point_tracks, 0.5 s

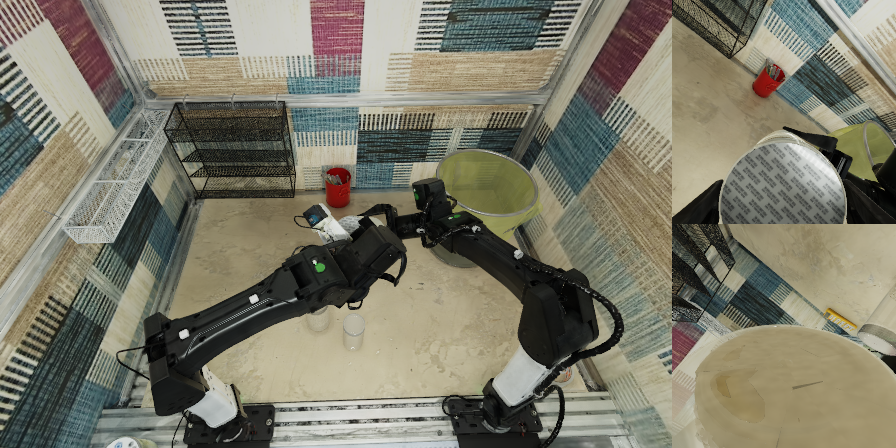R 65 24 796, -92 16 36, 16 99 -4, 82. L 31 23 678, 4 -40 92, 76 -58 -28, 85. Camera 885, -1 -63 -78
0: (411.5, 226.2, 0.753)
1: (359.2, 213.5, 0.798)
2: (365.9, 254.5, 0.794)
10: (351.1, 264.3, 0.568)
11: (370.7, 220.2, 0.663)
12: (331.7, 249.1, 0.693)

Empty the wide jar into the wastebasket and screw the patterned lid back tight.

0: (432.3, 190.7, 0.705)
1: (381.1, 179.5, 0.765)
2: (382.3, 205.2, 0.774)
10: (351.1, 264.3, 0.568)
11: (363.0, 226.0, 0.669)
12: (338.9, 243.8, 0.687)
